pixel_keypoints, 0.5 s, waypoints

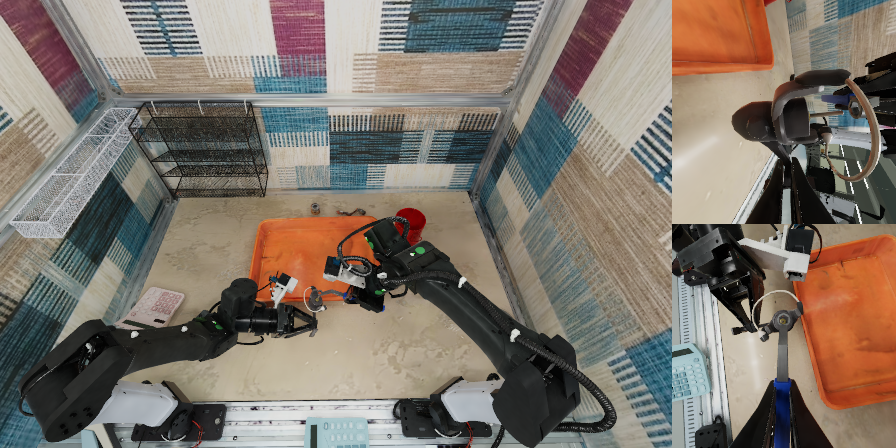R 33 172 742, -54 47 70, 20 -73 65, 15. L -59 240 765, 95 14 28, 31 -43 -85, 10. Camera 869, -1 -63 -78

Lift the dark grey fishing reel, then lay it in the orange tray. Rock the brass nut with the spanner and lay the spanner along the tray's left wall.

R547584502513615509514604495 L426642498477644504475646493
